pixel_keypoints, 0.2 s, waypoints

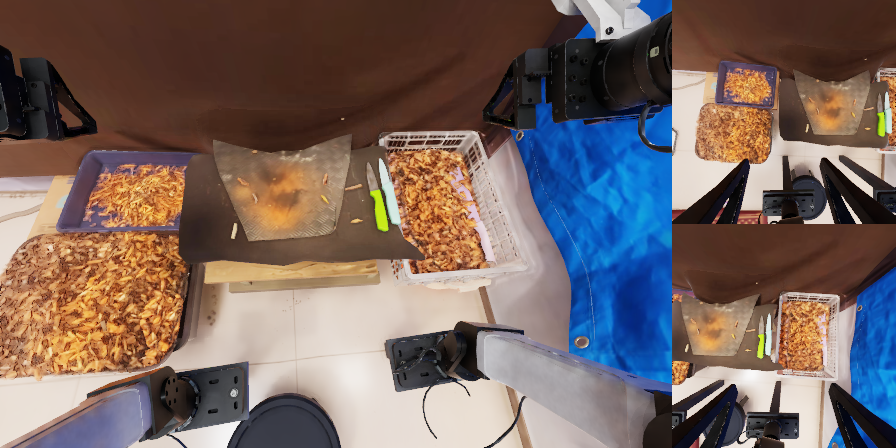R 228 -135 316, -15 -10 98, 98 -12 14, 95. L -296 -98 270, -11 -6 99, 99 -11 11, 76. Camera 549, 7 -40 -91

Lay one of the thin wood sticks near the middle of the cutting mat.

L164265795301350670247369679
